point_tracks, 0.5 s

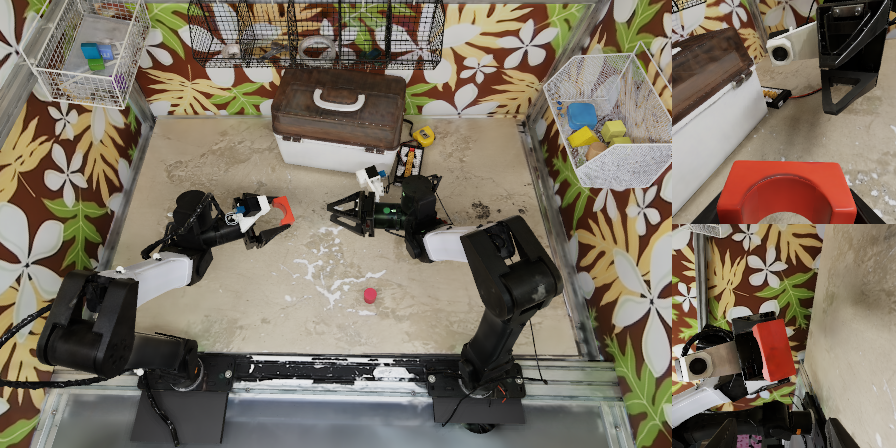R -4 -23 877, -99 -5 15, 12 39 91, 52. L -123 -23 882, 88 -29 37, 37 91 -19, 60. Camera 925, -2 -48 -87
0: (390.2, 216.2, 0.858)
1: (332.0, 206.1, 0.844)
2: (336.2, 220.1, 0.910)
10: (225.1, 229.5, 0.838)
11: (285.9, 230.2, 0.875)
12: (273.2, 197.0, 0.890)

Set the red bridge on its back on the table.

0: (398.0, 234.8, 0.817)
1: (339.1, 230.9, 0.859)
2: (355.9, 247.0, 0.909)
10: (223.6, 242.6, 0.824)
11: (272.0, 247.3, 0.910)
12: (267.8, 231.1, 0.918)
